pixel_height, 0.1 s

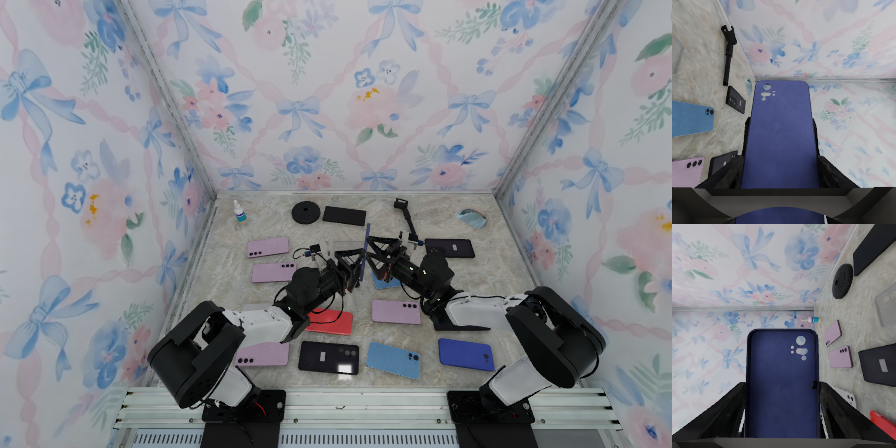R 90 673 458, -77 0 64, 0 100 0, 71. L 63 672 419, 77 0 64, 0 -100 0, 71. Camera 885, 0 78 63, 100 0 0

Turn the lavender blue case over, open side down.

R370248212500500500466 L361261212500500500459
